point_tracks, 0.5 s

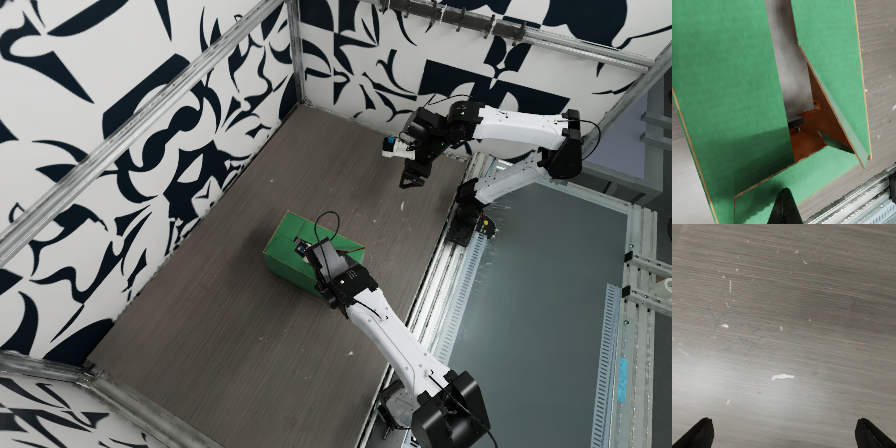R 206 -147 992, -33 39 86, 28 -83 48, 84. L 7 117 827, 1 -1 100, 59 -80 -1, 0. Camera 944, 0 -50 -87
0: (429.2, 150.5, 0.889)
1: (402.7, 187.7, 0.967)
2: (409.0, 160.7, 1.017)
10: (339.0, 280.4, 0.707)
11: (341.3, 268.4, 0.826)
12: (336.5, 275.0, 0.827)

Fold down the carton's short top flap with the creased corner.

0: (429.3, 150.5, 0.889)
1: (402.8, 187.7, 0.967)
2: (409.0, 160.7, 1.017)
10: (336.2, 283.0, 0.725)
11: (337.4, 271.3, 0.845)
12: (332.7, 277.7, 0.845)
